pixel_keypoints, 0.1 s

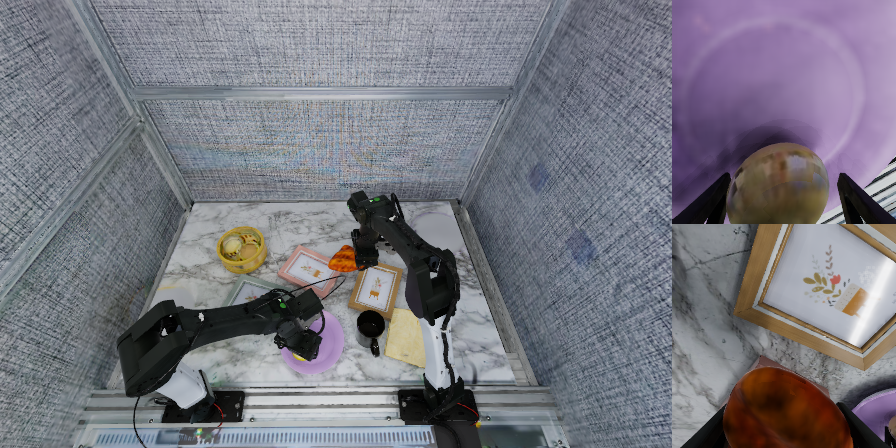R 79 109 927, -10 62 78, 9 79 -61, 75. L -91 357 828, 21 69 70, 86 21 -46, 75. Camera 896, 0 -65 -76

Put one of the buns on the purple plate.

R533515499523535489526559513 L454662497482700494453678499
